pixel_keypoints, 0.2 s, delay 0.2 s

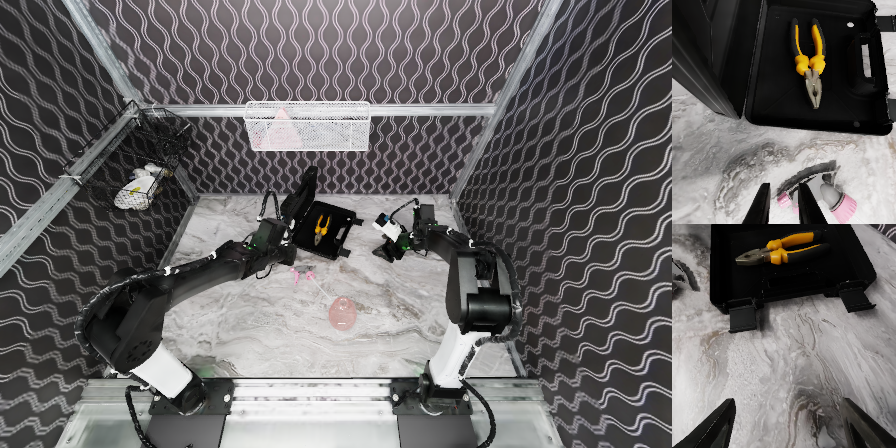R 154 70 860, -62 14 77, 53 -65 54, 75. L -151 82 825, 24 -1 97, 95 19 -23, 21. Camera 799, 0 -63 -78

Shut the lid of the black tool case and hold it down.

R574525502537546499551515505 L411539509444534489437533497
